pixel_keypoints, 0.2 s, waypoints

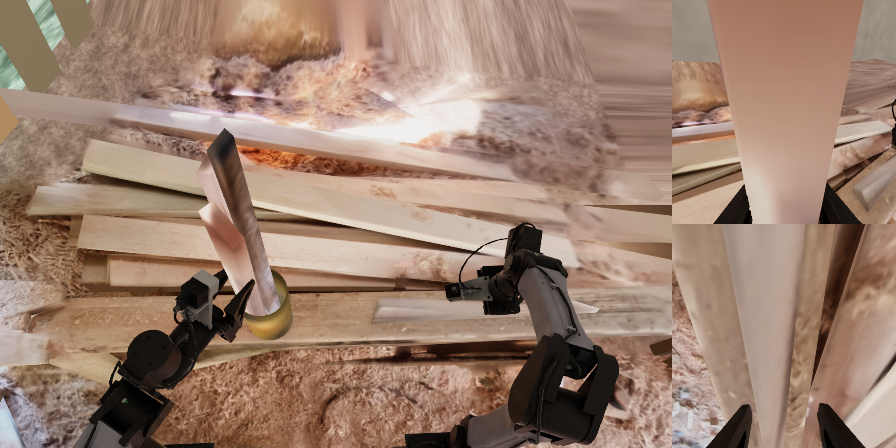R 346 168 969, 0 37 93, -5 -93 37, 50. L -169 96 726, 52 -72 46, 85 46 -25, 45. Camera 979, 6 -48 -88

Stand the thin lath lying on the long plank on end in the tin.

R669591500652630502647589499 L356676510408591510398581494
